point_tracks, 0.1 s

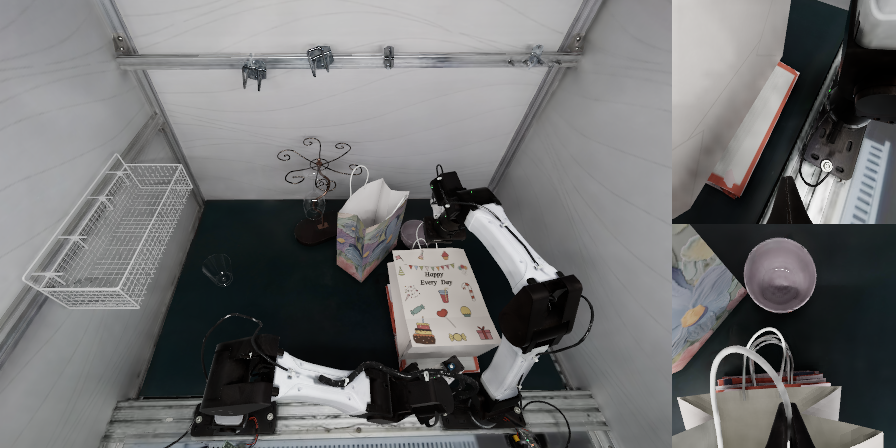R 288 39 864, 4 34 94, 100 -3 -4, 3. L 228 375 700, 64 20 74, 46 67 -58, 0. Camera 890, 1 -65 -76
0: (448.8, 223.2, 0.751)
1: (431.8, 237.7, 0.864)
2: (439.9, 237.5, 0.863)
10: (410.0, 396.3, 0.611)
11: (436.4, 389.1, 0.694)
12: (430.8, 380.7, 0.706)

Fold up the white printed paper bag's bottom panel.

0: (448.9, 226.0, 0.756)
1: (433.9, 242.5, 0.867)
2: (440.9, 242.2, 0.866)
10: (413.6, 398.4, 0.612)
11: (439.8, 388.3, 0.695)
12: (433.9, 379.9, 0.707)
